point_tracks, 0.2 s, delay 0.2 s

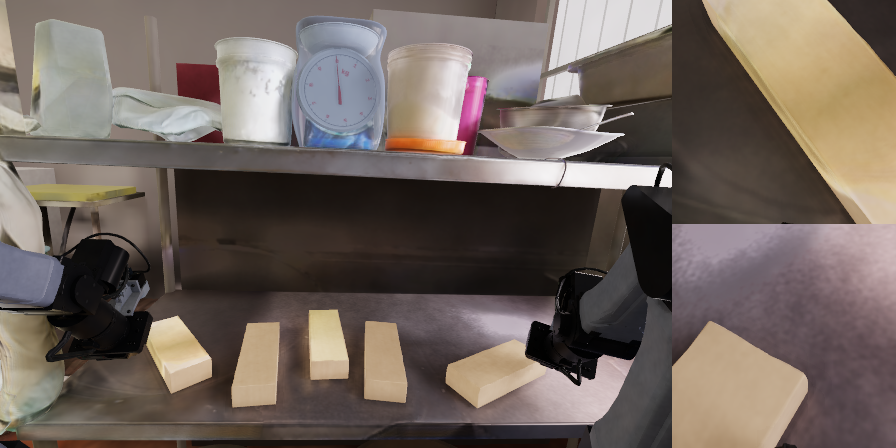R 423 261 634, 28 47 84, 86 26 -44, 0. L -365 225 577, -8 60 80, 99 -2 11, 0. Camera 441, 4 -98 -20
0: (568.5, 346.0, 0.534)
1: (543.0, 353.1, 0.639)
2: (554.7, 357.5, 0.630)
10: (100.1, 325.2, 0.481)
11: (139.9, 348.0, 0.578)
12: (128.1, 348.6, 0.576)

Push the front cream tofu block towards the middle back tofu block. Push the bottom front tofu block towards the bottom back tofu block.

0: (569.5, 346.2, 0.535)
1: (545.3, 352.7, 0.640)
2: (556.9, 357.2, 0.630)
10: (117.2, 308.1, 0.581)
11: (141.8, 318.5, 0.688)
12: (131.2, 321.1, 0.681)
